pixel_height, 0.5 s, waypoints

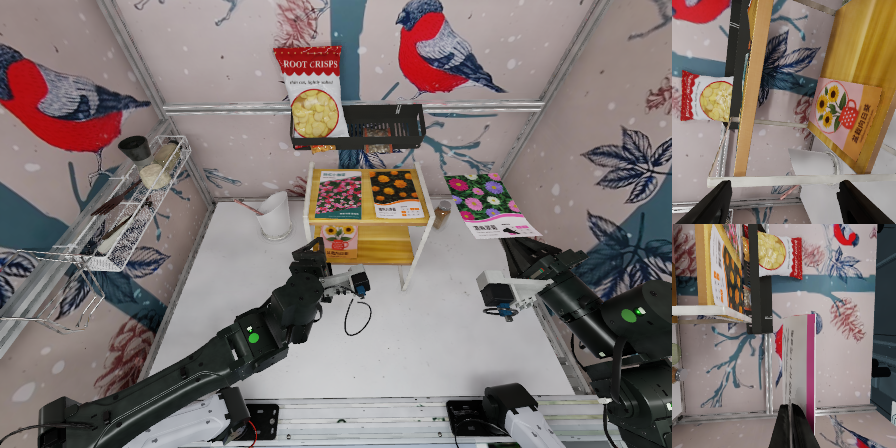R 293 363 277, -39 -4 92, 3 -100 -4, 3. L -31 490 327, 24 21 95, 20 95 -25, 71. Camera 796, 0 76 65, 100 0 0

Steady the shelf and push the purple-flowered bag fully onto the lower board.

R462259414499512498497 L311258280486495422499
